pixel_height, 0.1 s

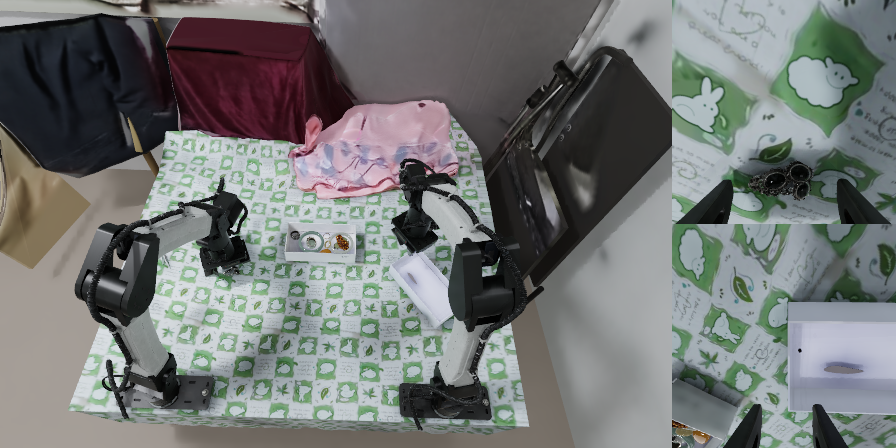R 204 840 489, -1 100 1, 55 2 -83, 33. L -256 915 461, 1 100 1, 92 -2 38, 67. Camera 932, 2 83 55, 100 -3 0

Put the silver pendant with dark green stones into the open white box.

R408247092500500500499 L229269017498499501499
